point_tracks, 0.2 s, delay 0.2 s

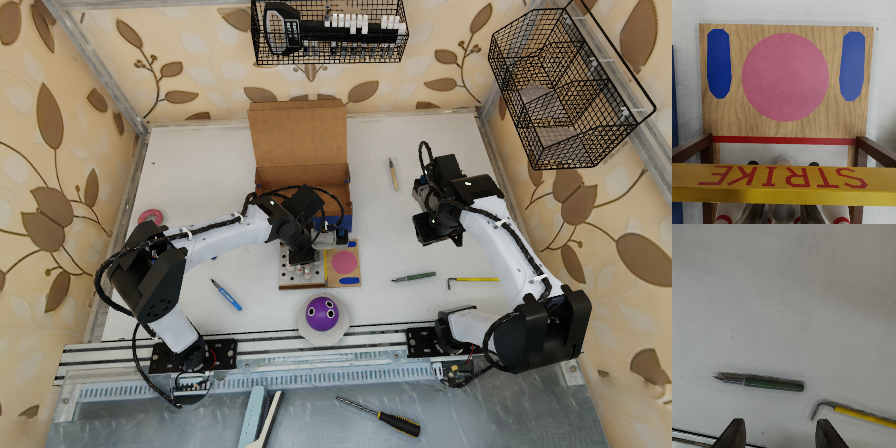R 219 26 831, -5 32 94, 95 -27 14, 40. L -52 80 894, 35 43 84, 6 88 -47, 20. Camera 889, -1 -48 -88
0: (445.2, 217.7, 0.718)
1: (416.2, 238.3, 0.827)
2: (439.4, 231.4, 0.836)
10: (294.9, 236.8, 0.794)
11: (316.0, 262.7, 0.885)
12: (315.5, 248.2, 0.904)

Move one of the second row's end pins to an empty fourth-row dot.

0: (445.2, 217.6, 0.718)
1: (416.2, 238.3, 0.827)
2: (439.4, 231.3, 0.836)
10: (293.3, 231.8, 0.776)
11: (314.3, 258.9, 0.867)
12: (313.8, 244.5, 0.886)
